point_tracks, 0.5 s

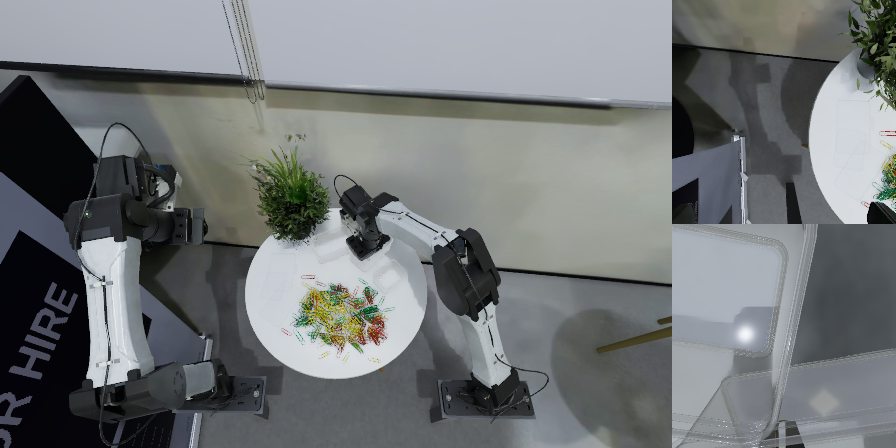R 80 79 1002, -5 45 89, 82 -49 29, 7. L -315 10 731, 3 7 100, 100 -2 -3, 92. Camera 924, -2 -53 -84
0: (370.0, 234.0, 0.895)
1: (360.5, 254.5, 0.998)
2: (368.1, 249.6, 1.006)
10: (149.6, 224.7, 0.612)
11: (209.1, 228.3, 0.730)
12: (155.2, 229.1, 0.733)

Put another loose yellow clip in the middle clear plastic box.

0: (370.0, 233.3, 0.892)
1: (358.5, 254.7, 0.994)
2: (369.5, 247.7, 1.005)
10: (149.6, 224.7, 0.612)
11: (209.1, 228.2, 0.730)
12: (155.2, 229.0, 0.733)
